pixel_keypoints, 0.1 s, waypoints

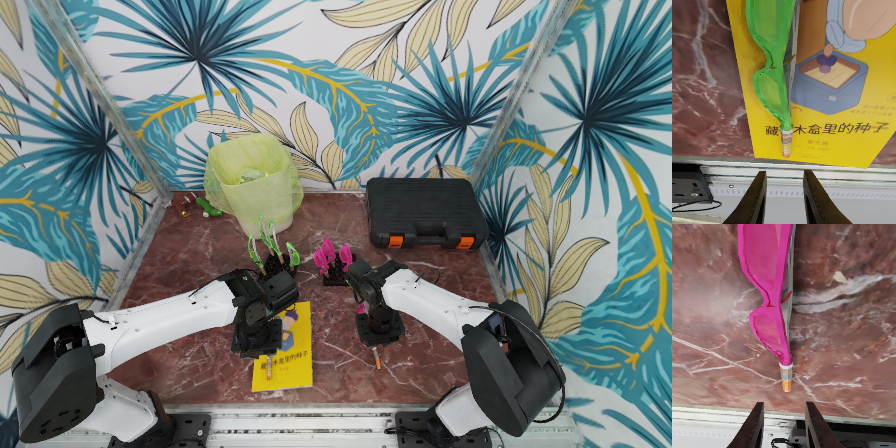R 101 294 706, 1 77 63, 99 -11 11, 30. L -167 303 668, 1 76 64, 99 -7 7, 30. Camera 793, 1 -62 -79

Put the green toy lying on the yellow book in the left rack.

R545648522530690519551685520 L422660528444698525420701525
